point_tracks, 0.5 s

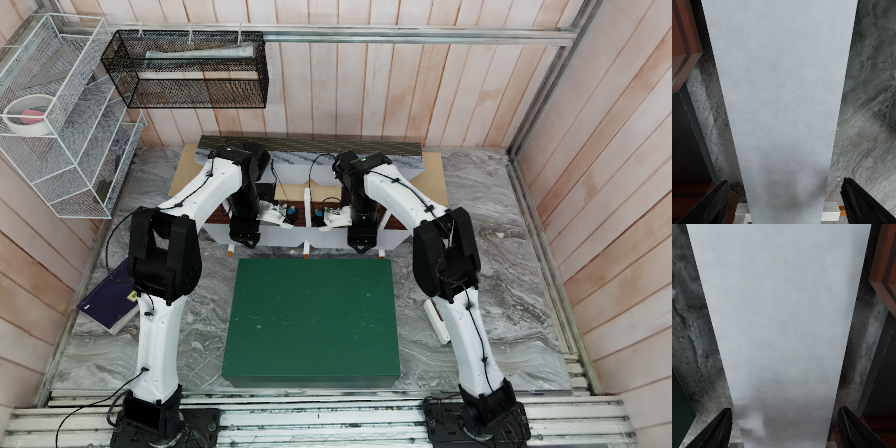R 61 32 1001, -1 57 82, 4 -82 57, 74. L -203 18 994, -1 56 83, -5 82 -56, 74. Camera 898, 1 -56 -83
0: (363.9, 208.1, 0.902)
1: (360.6, 253.6, 0.974)
2: (361.0, 221.6, 1.027)
10: (244.8, 201.4, 0.895)
11: (250.1, 247.7, 0.968)
12: (256.4, 215.6, 1.021)

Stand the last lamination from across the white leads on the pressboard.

0: (364.2, 207.5, 0.898)
1: (360.4, 252.8, 0.972)
2: (361.1, 220.5, 1.024)
10: (245.2, 203.1, 0.901)
11: (250.1, 249.1, 0.973)
12: (256.5, 217.5, 1.026)
